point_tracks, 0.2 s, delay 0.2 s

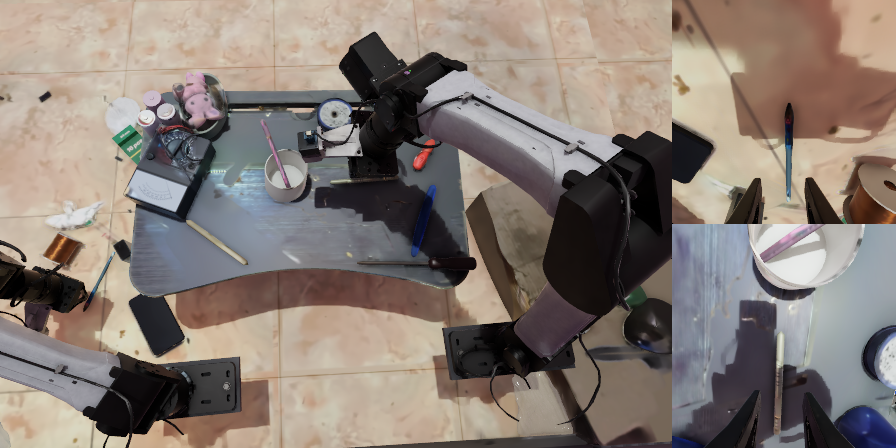R 31 -101 681, -30 24 92, -10 -97 22, 32. L -560 151 866, -2 27 96, -94 -32 7, 32. Camera 966, 3 -26 -97
0: (383.5, 132.3, 0.570)
1: (356.2, 178.7, 0.675)
2: (352.9, 150.2, 0.687)
10: (37.5, 287.5, 0.750)
11: (65.2, 290.1, 0.868)
12: (86.9, 298.2, 0.864)

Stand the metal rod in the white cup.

0: (383.8, 133.5, 0.575)
1: (357.4, 182.2, 0.677)
2: (354.0, 154.1, 0.691)
10: (37.4, 287.5, 0.750)
11: (65.2, 290.0, 0.868)
12: (86.8, 298.1, 0.864)
